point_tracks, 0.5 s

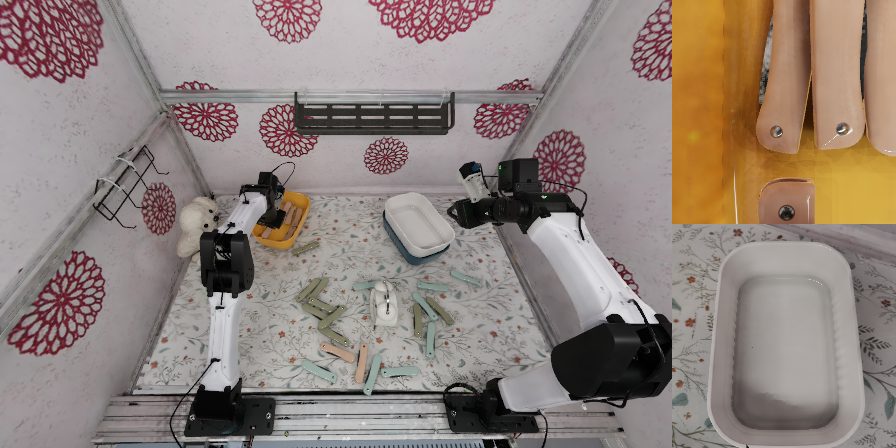R 320 -36 711, -26 -4 97, 93 -28 24, 35. L -235 -3 976, -12 32 94, 94 34 0, 21. Camera 792, 1 -64 -77
0: (494.1, 210.1, 0.595)
1: (448.1, 213.2, 0.705)
2: (465.1, 207.7, 0.718)
10: (267.5, 211.2, 0.863)
11: (276.8, 225.2, 0.976)
12: (266.2, 221.3, 0.976)

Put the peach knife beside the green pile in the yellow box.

0: (494.2, 210.2, 0.596)
1: (448.1, 213.2, 0.705)
2: (465.2, 207.8, 0.718)
10: (267.1, 212.9, 0.878)
11: (274.4, 225.1, 0.992)
12: (269.4, 223.2, 0.992)
